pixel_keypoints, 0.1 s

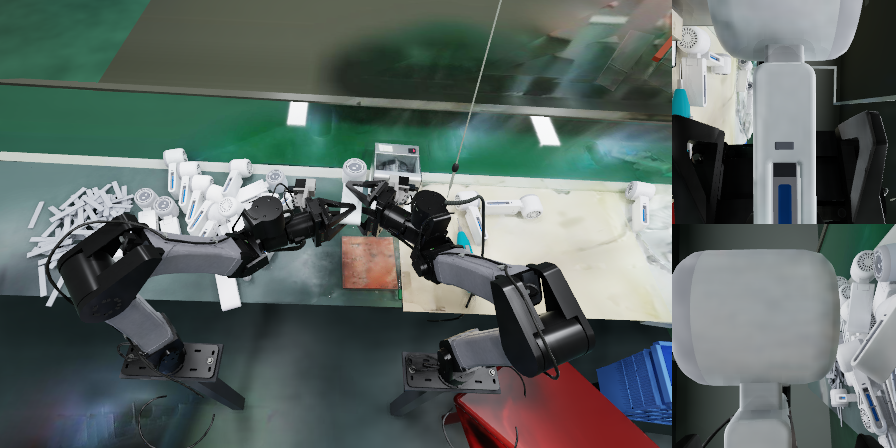R 34 -59 799, -82 -46 33, -1 59 81, 76. L 28 -26 770, 93 -29 24, 3 -56 -83, 21. Camera 851, 2 -55 -84

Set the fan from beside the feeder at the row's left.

R563494499515444517514468477 L460506500514477511513486489
